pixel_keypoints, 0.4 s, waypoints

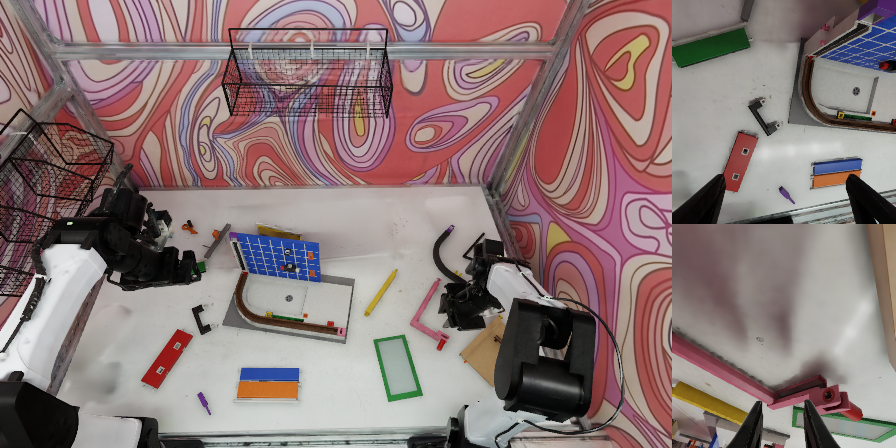R 255 221 885, -28 52 80, 15 85 -50, 26. L -325 110 767, 19 40 90, 98 -12 -15, 86. Camera 872, 0 -64 -77

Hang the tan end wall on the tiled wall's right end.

R659615471630628482630660473 L302554500365577500317585500
